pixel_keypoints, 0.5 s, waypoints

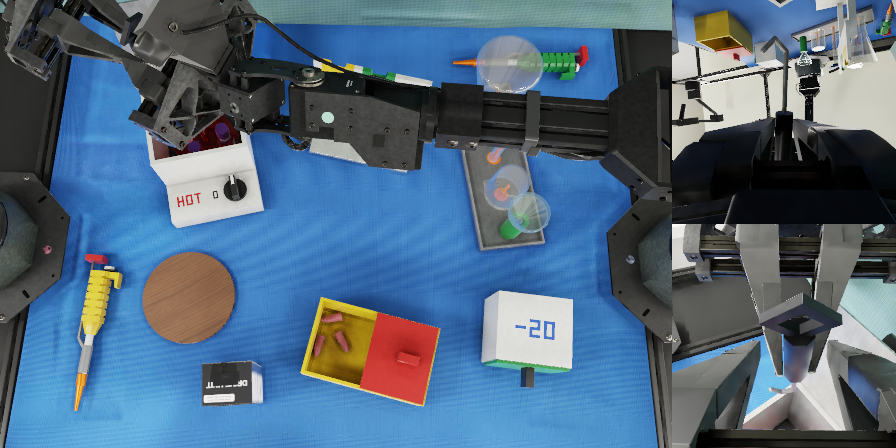R -192 -175 593, -83 -36 43, 46 -88 14, 36. L -208 -181 627, 84 47 27, 44 -88 17, 14. Camera 819, 1 -27 -96

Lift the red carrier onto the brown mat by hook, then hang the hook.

R396281500301246505310221496 L190144500306229498297253502
